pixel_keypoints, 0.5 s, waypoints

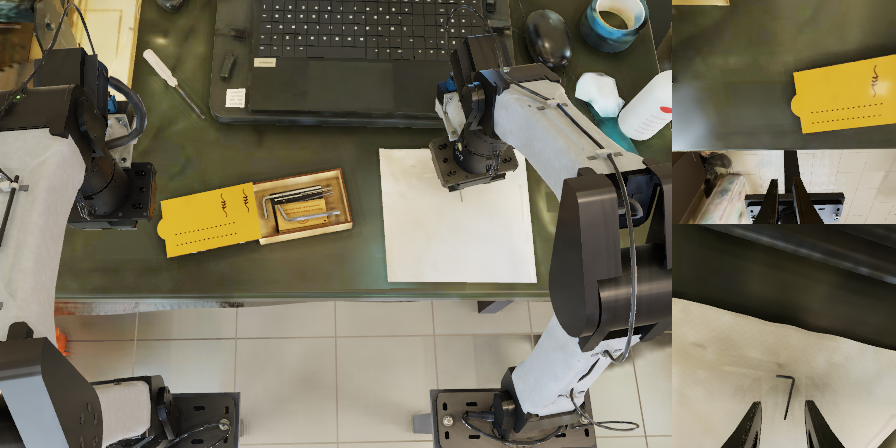R 176 -64 886, -3 30 95, 97 -23 10, 32. L -252 -8 752, -2 32 95, 100 -1 3, 12. Camera 823, 3 -31 -95

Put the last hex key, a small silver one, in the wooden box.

R638393532601458525638445525 L260433500305490500282491500
